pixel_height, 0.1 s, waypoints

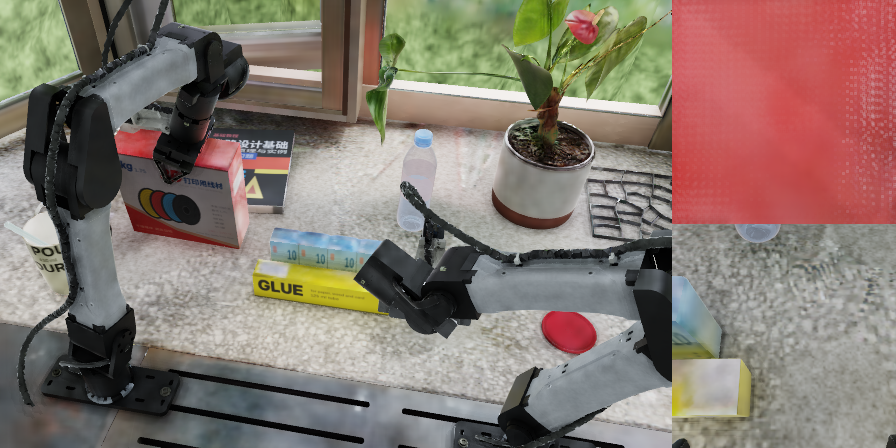R 151 727 623, 14 66 74, 99 -2 -17, 92. L -259 638 822, -37 91 17, 17 -12 98, 67. Camera 833, 1 68 73, 100 -2 0

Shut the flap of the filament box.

R426291106501500500501 L178164193501500499481
